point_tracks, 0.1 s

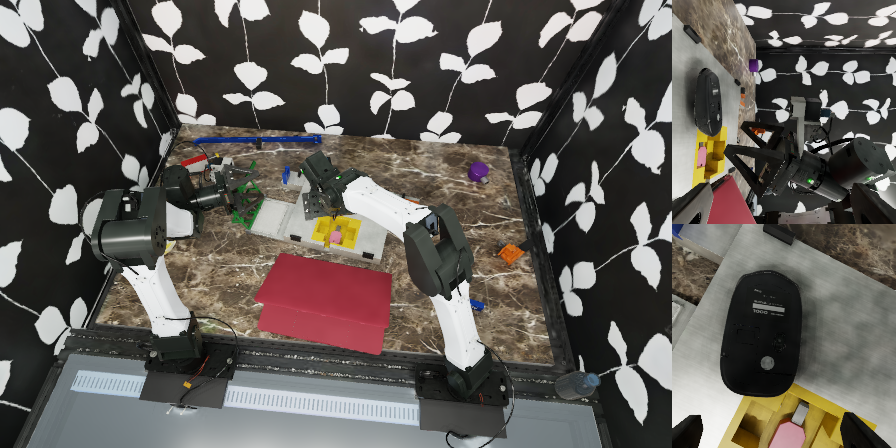R -23 -45 995, -11 9 99, 98 -13 12, 84. L -200 -95 939, 94 -26 20, 2 -55 -83, 84. Camera 909, 2 -54 -84
0: (332.1, 200.2, 0.876)
1: (308.0, 209.7, 0.989)
2: (346.6, 204.8, 1.001)
10: (207.7, 197.9, 0.915)
11: (252.8, 172.0, 0.896)
12: (259.3, 198.6, 0.982)

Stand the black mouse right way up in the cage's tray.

0: (326.7, 197.7, 0.879)
1: (304.6, 205.7, 0.994)
2: (343.4, 201.9, 1.003)
10: (207.7, 197.8, 0.915)
11: (252.9, 172.0, 0.896)
12: (259.3, 198.5, 0.982)
